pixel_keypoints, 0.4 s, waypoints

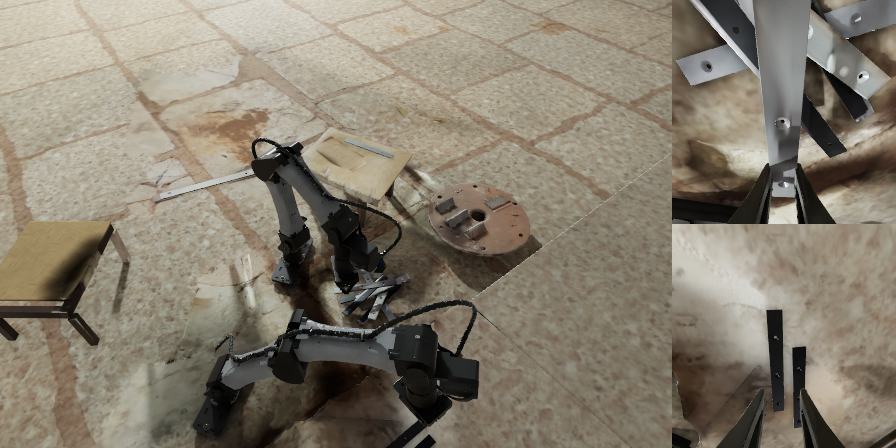R 179 388 909, 16 71 69, 58 49 -65, 32. L 28 185 1286, 4 75 66, 15 65 -75, 21. Camera 1112, 0 -69 -72

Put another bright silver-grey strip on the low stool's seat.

R585741500577765502597798498 L511513477511559491509551478
